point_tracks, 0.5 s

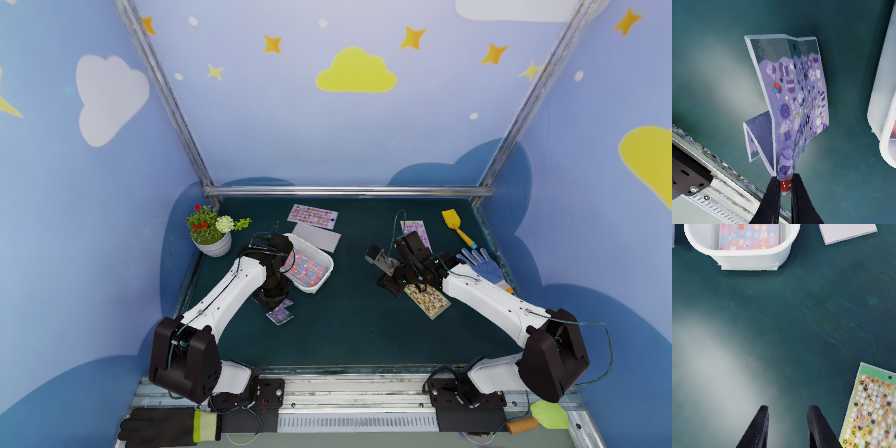R 140 169 835, -43 30 85, 59 -62 52, 29. L -172 231 810, -1 65 76, 61 -60 52, 9. Camera 893, 1 -64 -77
0: (407.8, 273.8, 0.733)
1: (377.9, 285.4, 0.823)
2: (386.0, 274.0, 0.848)
10: (270.9, 282.6, 0.718)
11: (281.4, 298.7, 0.817)
12: (274.4, 306.0, 0.802)

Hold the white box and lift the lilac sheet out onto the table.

0: (407.7, 273.8, 0.733)
1: (378.0, 285.3, 0.823)
2: (385.9, 274.0, 0.848)
10: (258.0, 275.5, 0.753)
11: (268.7, 292.5, 0.850)
12: (263.4, 297.7, 0.839)
